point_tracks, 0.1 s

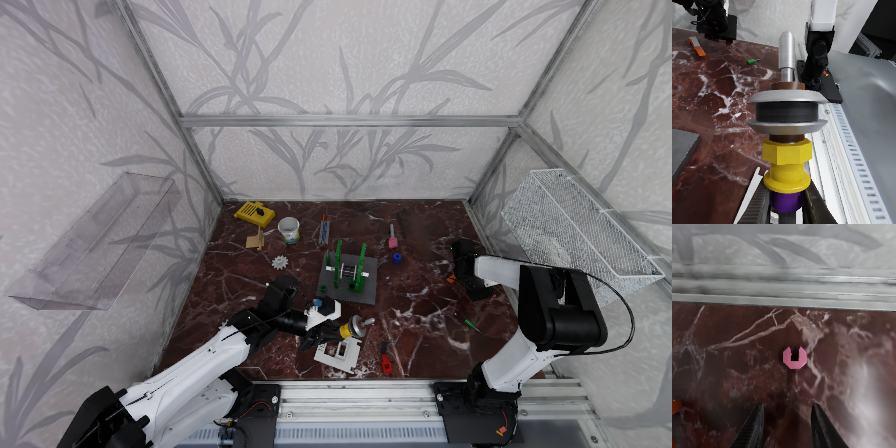R 492 221 814, 65 43 62, 7 78 -62, 35. L 7 274 609, 92 33 22, -4 62 -78, 22. Camera 800, 0 -64 -77
0: (471.4, 279.3, 0.740)
1: (478.8, 282.2, 0.831)
2: (486.0, 297.6, 0.797)
10: (293.4, 321.4, 0.582)
11: (338.7, 341.3, 0.593)
12: (339.2, 325.1, 0.626)

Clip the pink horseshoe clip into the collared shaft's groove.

0: (476.4, 280.1, 0.744)
1: (485.6, 284.0, 0.830)
2: (493.2, 298.9, 0.795)
10: (293.4, 321.3, 0.583)
11: (338.8, 339.0, 0.598)
12: (339.1, 327.0, 0.622)
